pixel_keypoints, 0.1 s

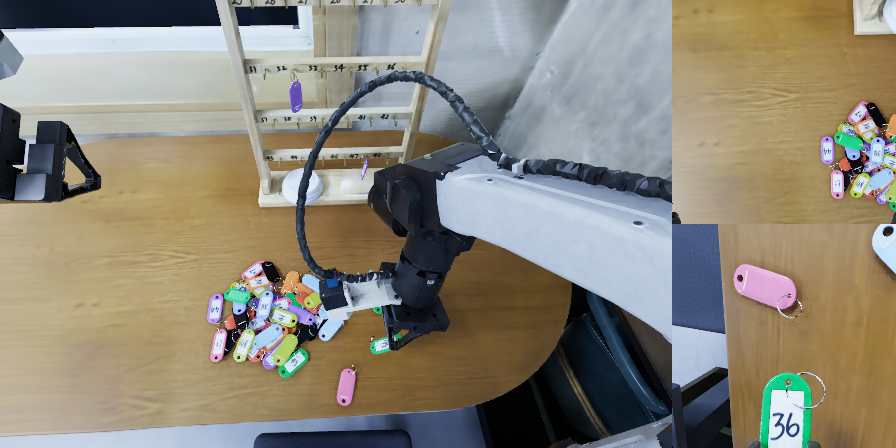R 80 153 460, -17 82 55, -7 -56 82, 21. L -276 -40 312, -1 12 99, 100 -1 2, 93. Camera 548, 1 -56 -83

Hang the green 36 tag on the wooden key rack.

R584569499561684504555651495 L090359499267435500143436499
